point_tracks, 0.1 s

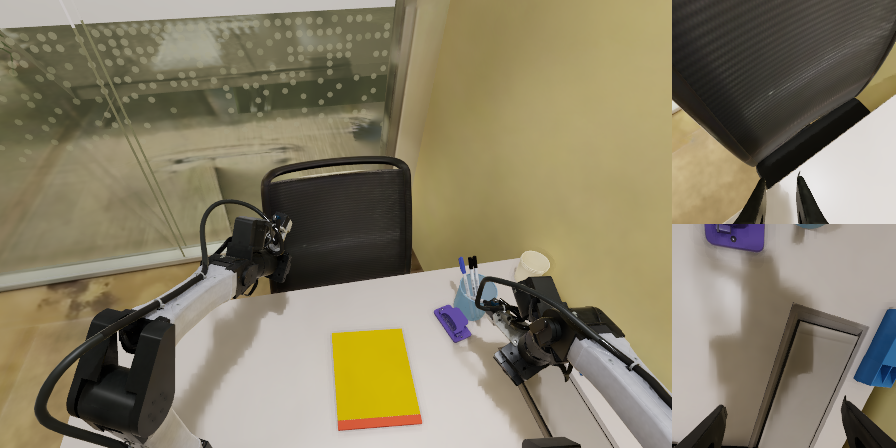R 384 278 720, 19 50 84, 85 -52 12, 78. L -129 86 860, 31 0 95, 91 29 -30, 19. Camera 817, 0 -70 -71
0: (539.4, 346.8, 0.619)
1: (503.3, 372.2, 0.715)
2: (540.4, 345.5, 0.726)
10: (258.1, 264.2, 0.746)
11: (290.4, 261.3, 0.854)
12: (276.7, 256.3, 0.865)

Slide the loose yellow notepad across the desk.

0: (528.3, 351.6, 0.619)
1: (491.2, 377.8, 0.712)
2: (527.8, 350.3, 0.728)
10: (271.5, 267.0, 0.782)
11: (302.1, 264.1, 0.887)
12: (292.5, 259.6, 0.898)
